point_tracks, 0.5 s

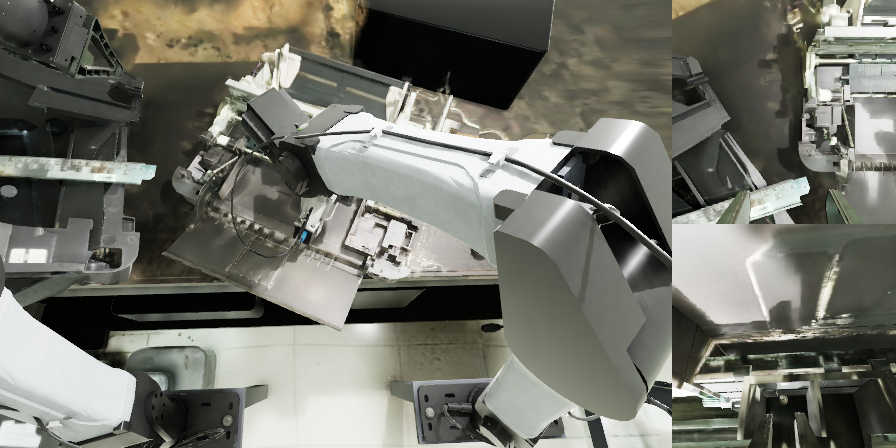R 6 -86 566, 21 -15 97, -90 -41 13, 14. L -295 -200 415, 15 2 99, 92 36 -15, 43. Camera 553, 2 -40 -92
0: (322.1, 173.2, 0.450)
1: (348.6, 177.1, 0.564)
2: (330.3, 169.2, 0.568)
10: (-16.0, -3.6, 0.297)
11: (120.0, 70.8, 0.411)
12: (78.5, 56.3, 0.420)

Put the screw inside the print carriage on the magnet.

0: (321.8, 175.6, 0.456)
1: (346.1, 178.7, 0.570)
2: (331.3, 172.4, 0.574)
10: (-16.1, -3.5, 0.296)
11: (119.5, 70.8, 0.410)
12: (78.9, 56.6, 0.420)
